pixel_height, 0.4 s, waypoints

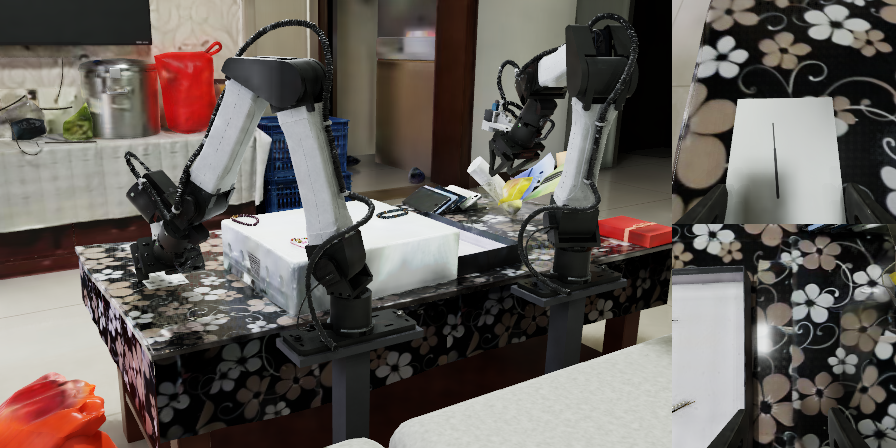R 367 279 1474, -29 84 46, 86 1 51, 50. L -319 409 1172, -37 65 67, 87 0 49, 72. Camera 447, 0 26 96, 100 0 0

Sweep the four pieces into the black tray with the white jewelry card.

R502165179502498501500 L162283015502498500483
